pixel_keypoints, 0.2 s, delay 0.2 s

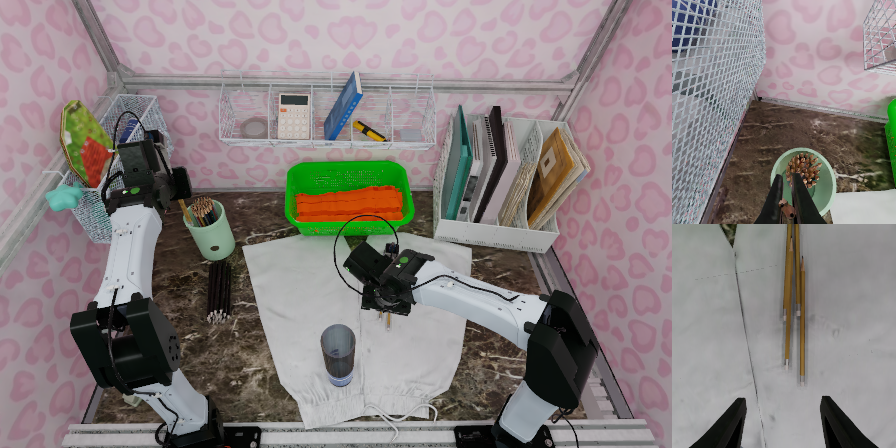R 110 176 842, 3 32 95, 99 13 -8, 56. L -377 -104 842, -17 -28 94, 98 -15 13, 8. Camera 876, -1 -64 -77

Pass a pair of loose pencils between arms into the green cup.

R554603497532610499567617496 L338487570355465559347467561
